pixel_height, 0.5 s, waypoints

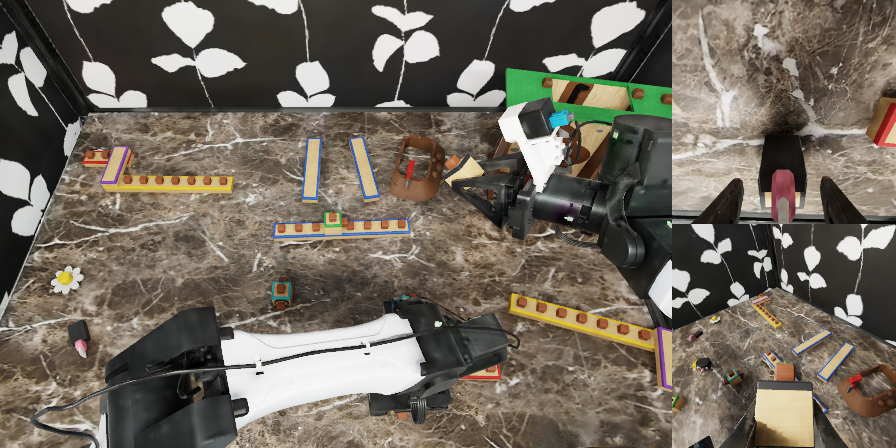R 165 443 342, -81 30 51, 57 17 80, 31. L 90 674 125, 2 100 0, 100 -2 8, 56. Camera 712, -1 85 53, 100 1 0

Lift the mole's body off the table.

R468180269500500500469 L398396020501501501501
